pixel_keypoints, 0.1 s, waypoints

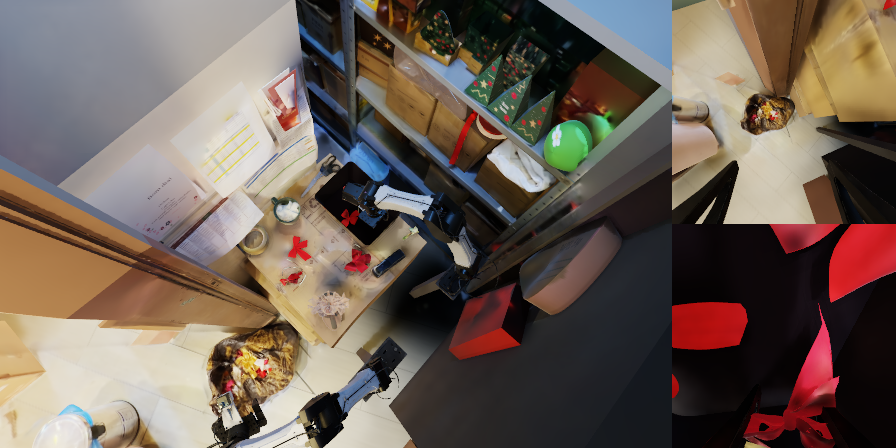R 150 -26 1387, 19 25 95, 64 -76 7, 49. L -286 557 1121, -19 -21 96, 92 -39 10, 95. Camera 1351, 0 -27 -96

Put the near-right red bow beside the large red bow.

R537477498536499498546481497 L403820500423763500388788501
